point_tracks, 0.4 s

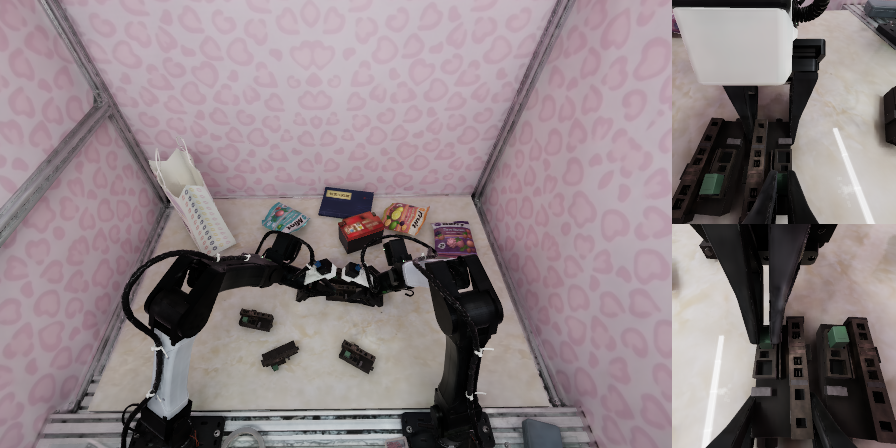R 45 202 959, -78 36 51, 8 -76 65, 41. L -14 191 935, 86 39 32, -10 75 -66, 10. Camera 880, -1 -65 -76
0: (386.9, 282.3, 0.897)
1: (350.9, 302.8, 0.939)
2: (352.0, 284.1, 0.979)
10: (292.7, 276.7, 0.897)
11: (330.4, 295.7, 0.925)
12: (331.5, 286.4, 0.945)

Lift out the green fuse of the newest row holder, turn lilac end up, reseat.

0: (387.6, 287.4, 0.902)
1: (354.6, 303.5, 0.962)
2: (355.1, 297.5, 0.975)
10: (285.7, 269.2, 0.869)
11: (325.1, 287.7, 0.898)
12: (326.2, 281.3, 0.911)
